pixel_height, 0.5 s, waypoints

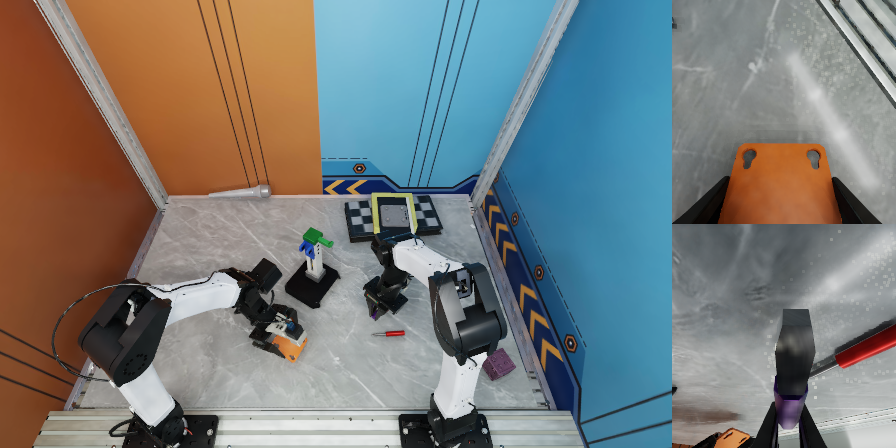R 101 839 389, -25 94 -24, 72 2 -69, 14. L -123 848 319, 53 80 -29, -50 2 -87, 70. Camera 896, 0 77 64, 100 0 0

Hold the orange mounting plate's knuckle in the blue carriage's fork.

R370312036499463500487 L290347023497507498488
